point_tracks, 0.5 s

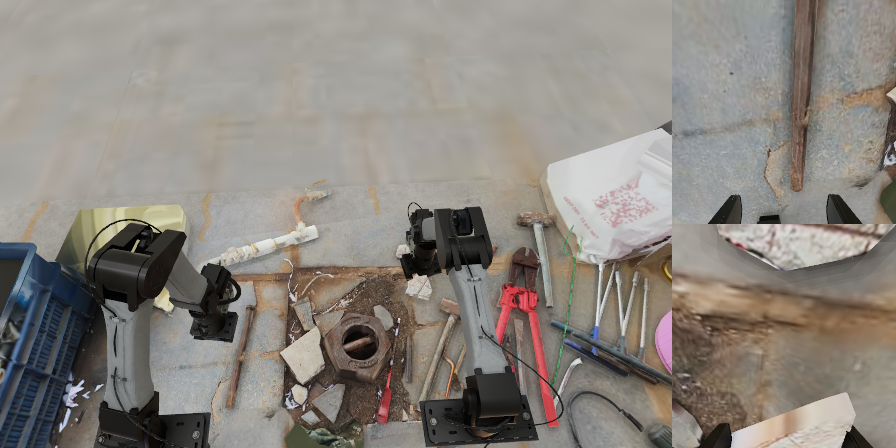R 249 157 1263, 2 58 81, 98 -17 9, 60. L -293 287 1066, 1 56 83, 100 7 -6, 49. Camera 1201, -1 -55 -83
0: (423.5, 255.1, 1.165)
1: (404.9, 277.9, 1.259)
2: (430.3, 273.2, 1.266)
10: (209.9, 318.1, 0.967)
11: (235.4, 336.7, 1.064)
12: (209.1, 334.3, 1.069)

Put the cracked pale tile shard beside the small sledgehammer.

0: (443.5, 254.5, 1.203)
1: (424.9, 276.1, 1.298)
2: (447.0, 271.2, 1.306)
10: (209.9, 318.1, 0.967)
11: (235.6, 336.7, 1.064)
12: (208.8, 334.3, 1.068)
